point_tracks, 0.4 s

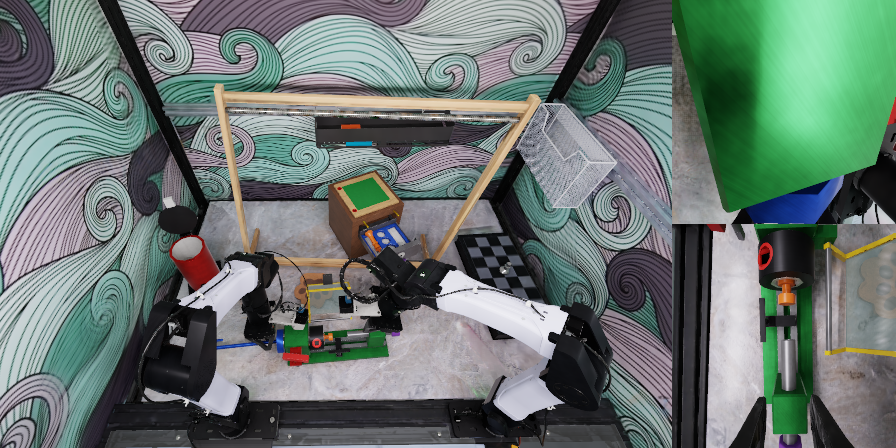R 73 241 766, -46 60 65, -8 -76 64, 28. L -175 300 804, 9 86 51, 7 50 -86, 26. Camera 888, 0 -65 -76
0: (395.0, 301.2, 0.687)
1: (367.6, 332.6, 0.750)
2: (364.8, 313.6, 0.781)
10: (257.4, 307.5, 0.744)
11: (266.7, 348.9, 0.785)
12: (268.7, 334.2, 0.824)

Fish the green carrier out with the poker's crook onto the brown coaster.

0: (395.0, 301.3, 0.687)
1: (367.6, 332.6, 0.750)
2: (364.8, 313.6, 0.781)
10: (258.0, 308.0, 0.743)
11: (267.8, 345.2, 0.795)
12: (268.6, 338.8, 0.812)
